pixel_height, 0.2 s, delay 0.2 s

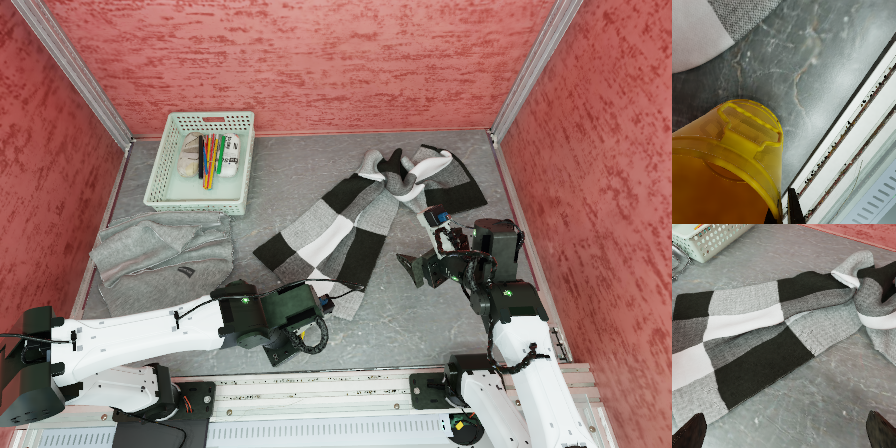R 171 676 343, -49 57 66, 81 3 58, 93. L -92 756 176, 16 98 10, 52 0 -86, 5. Camera 868, 0 86 51, 100 0 0

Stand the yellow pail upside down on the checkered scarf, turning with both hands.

R407248189482512539499 L298308177495469469495
